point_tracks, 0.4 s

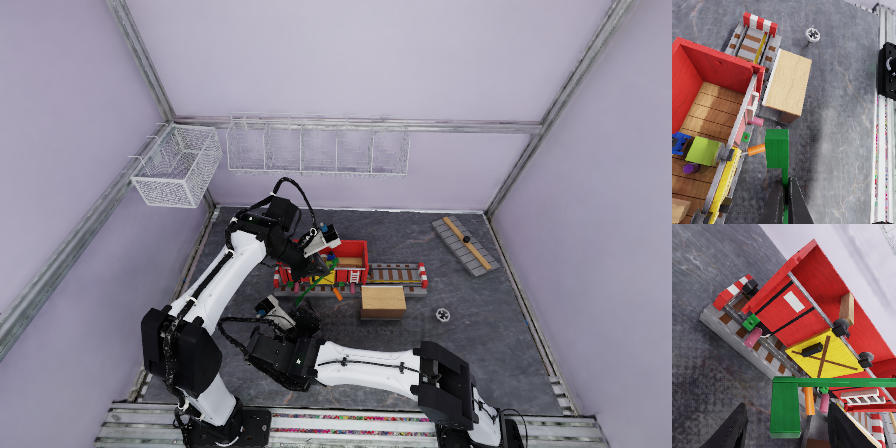R -95 220 737, -3 -42 91, 69 -67 -29, 53. L -29 121 719, 70 47 54, 23 58 -79, 3. Camera 859, 1 -64 -77
0: (295.2, 344.4, 0.628)
1: (291.2, 315.4, 0.747)
2: (309.1, 299.4, 0.726)
10: (288.1, 251.9, 0.653)
11: (325.7, 274.4, 0.710)
12: (324.0, 268.0, 0.728)

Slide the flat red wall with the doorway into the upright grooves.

0: (295.3, 344.6, 0.629)
1: (291.8, 315.2, 0.748)
2: (308.7, 299.9, 0.727)
10: (288.0, 251.9, 0.653)
11: (325.6, 273.9, 0.711)
12: (324.1, 268.4, 0.727)
